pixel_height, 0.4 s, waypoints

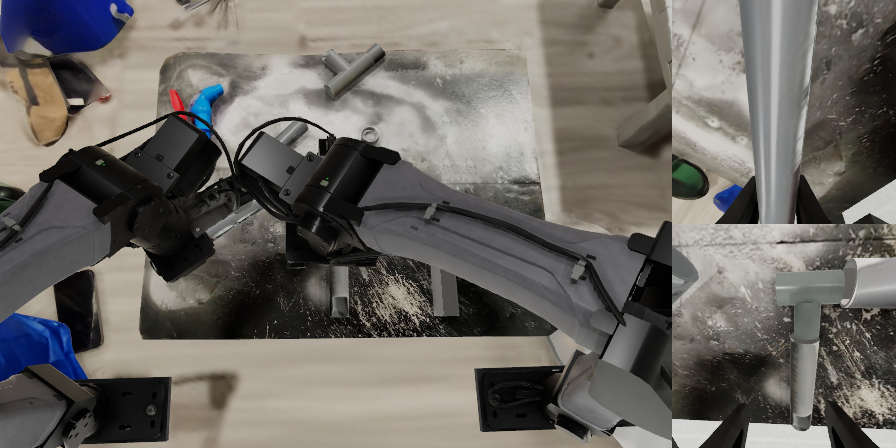R 2 639 139, -4 100 3, 100 4 2, 57. L -183 663 144, 1 100 3, 60 1 -80, 25. Camera 712, 2 97 26, 100 -2 0

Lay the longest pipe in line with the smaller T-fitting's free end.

R365158130511498508535 L204194044502571503475
